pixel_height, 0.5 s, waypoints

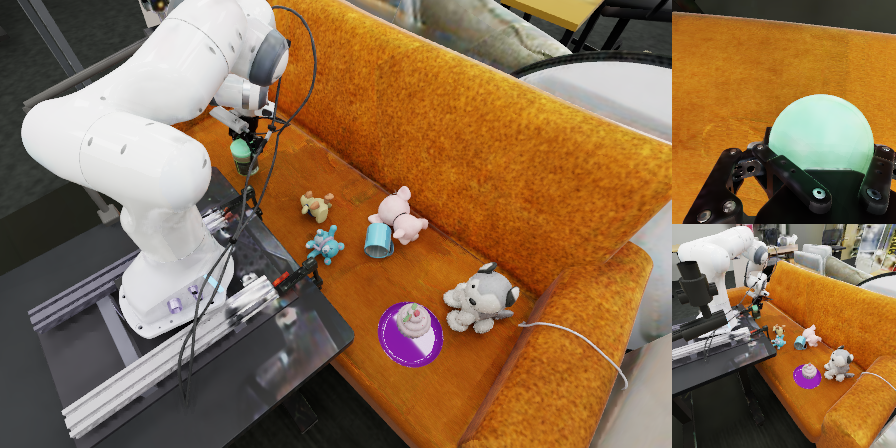R -316 952 925, -21 94 -25, -75 1 66, 83. Camera 1056, 0 83 56, 100 0 0

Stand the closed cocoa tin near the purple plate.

R253150185501488501460
